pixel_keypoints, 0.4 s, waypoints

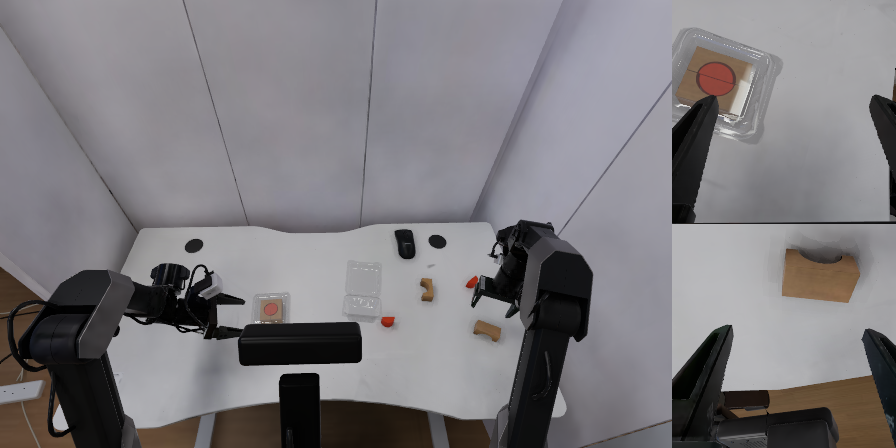R 388 211 855, -5 74 67, 94 26 -21, 76. L -225 220 814, 85 21 48, 31 54 -78, 88. Camera 891, 0 -66 -75

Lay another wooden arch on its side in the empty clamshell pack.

R672596574636636552673657547 L353631500408666496404611503
